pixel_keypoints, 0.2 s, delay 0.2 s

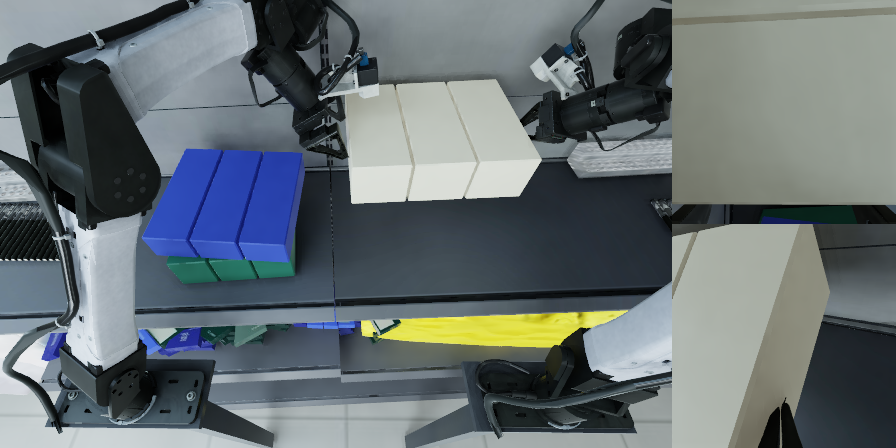R 313 -160 581, -50 4 86, 86 -3 50, 0. L 7 -159 580, 56 45 69, 1 84 -55, 92. Camera 571, -1 -59 -80

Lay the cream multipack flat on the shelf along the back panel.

R736372572655392534660395539 L495324554539425527540359524
